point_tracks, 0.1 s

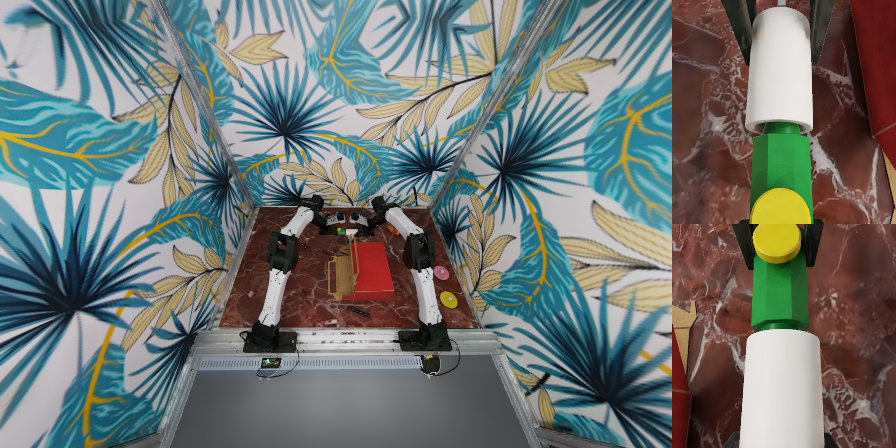R 105 45 989, -72 46 53, 1 -75 66, 33. L 1 40 981, 68 45 58, 1 78 -63, 26. Camera 890, 2 -63 -78
0: (374.8, 222.0, 0.925)
1: (356.3, 236.6, 0.971)
2: (355.7, 228.7, 1.006)
10: (319.4, 221.0, 0.912)
11: (336.2, 235.3, 0.967)
12: (336.1, 228.2, 0.996)

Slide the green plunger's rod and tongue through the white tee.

0: (374.8, 222.0, 0.925)
1: (356.1, 234.1, 0.982)
2: (355.9, 231.1, 0.995)
10: (320.0, 221.6, 0.917)
11: (337.1, 233.7, 0.977)
12: (337.1, 230.7, 0.990)
